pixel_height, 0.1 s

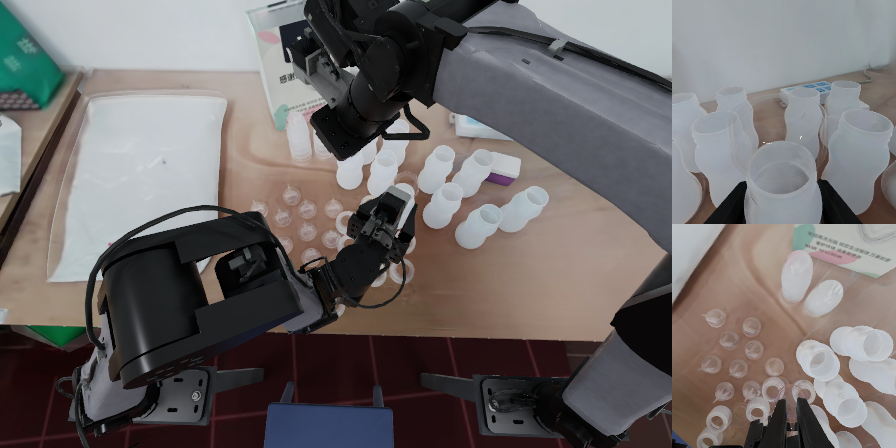R -1 386 305, -28 90 33, 75 -1 66, 9. L 102 495 252, 53 7 85, 85 1 -53, 49. Camera 573, -1 92 40, 100 1 0

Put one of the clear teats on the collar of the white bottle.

R364137218506475507495 L399203078500500500458
